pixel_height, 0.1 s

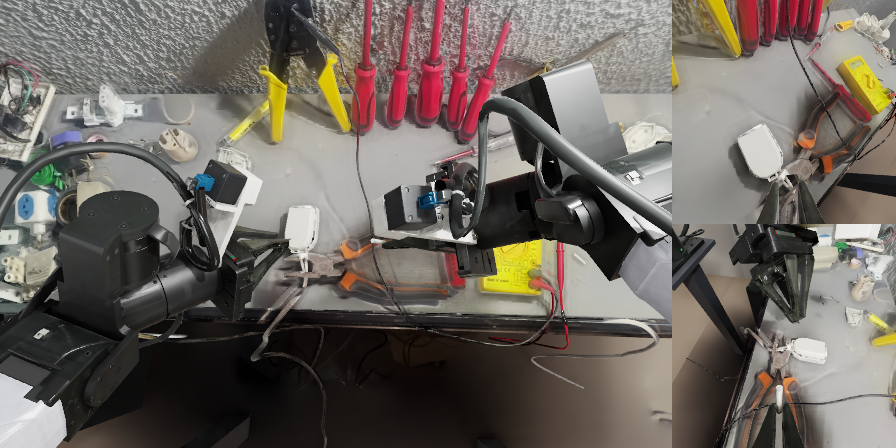R 33 475 86, -81 58 -9, -11 0 99, 3. L -97 517 90, 66 63 41, 72 -38 -58, 12. Camera 609, -5 98 21, 100 5 0

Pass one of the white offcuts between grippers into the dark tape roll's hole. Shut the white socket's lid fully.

R375245123497502499497 L287244140526524490503
